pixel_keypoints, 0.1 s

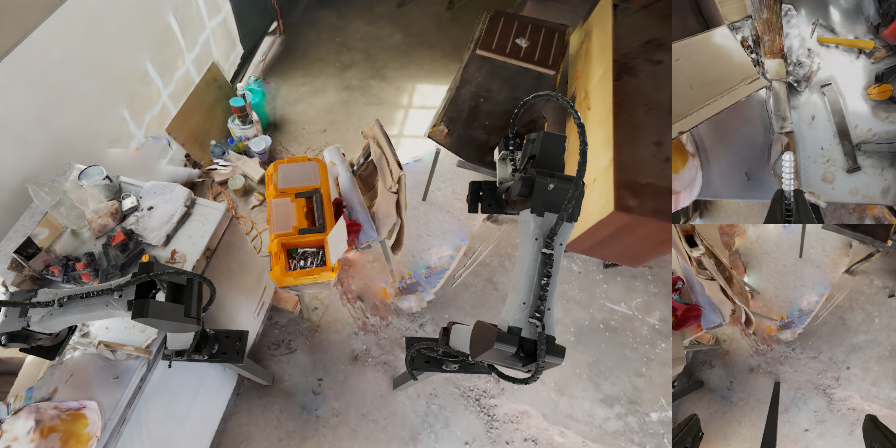R 334 -52 789, 4 -2 100, 100 3 -4, 93. L -597 242 812, -35 33 87, 27 -86 44, 7. Camera 1000, -1 -47 -88

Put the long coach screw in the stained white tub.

L195705460213710453210726456
